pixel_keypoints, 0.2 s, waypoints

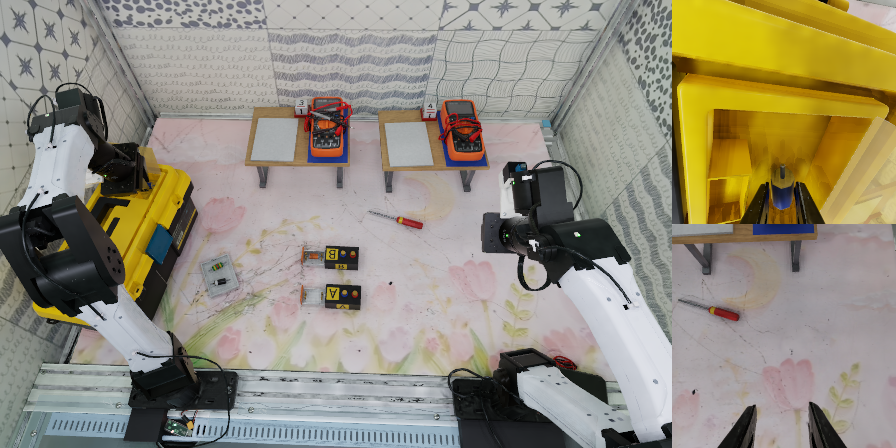R 294 11 755, 3 -6 100, 100 1 -3, 36. L -406 -85 871, 8 24 97, -7 -97 24, 19. Camera 863, -2 -53 -85

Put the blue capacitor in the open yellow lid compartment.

R689517500645508500675509501 L266400472303425475302447476
